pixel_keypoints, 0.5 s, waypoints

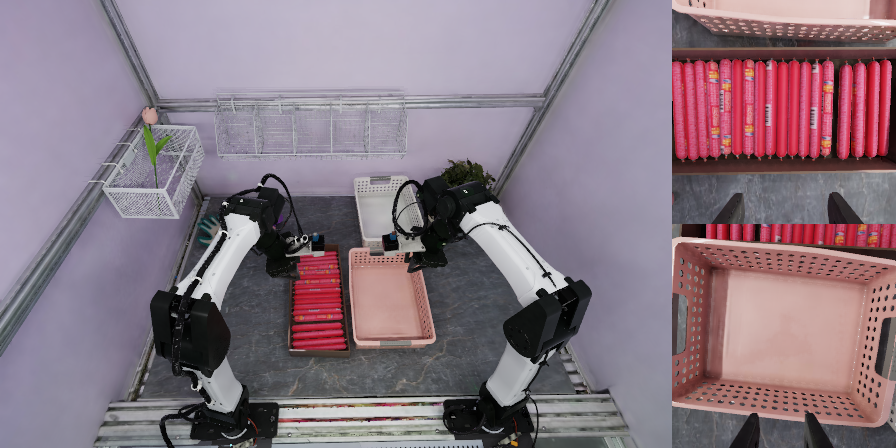R 186 103 773, -34 64 69, -11 -76 64, 28. L -103 116 800, 38 57 72, 6 76 -64, 49. Camera 870, 0 -64 -77

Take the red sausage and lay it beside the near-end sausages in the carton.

done
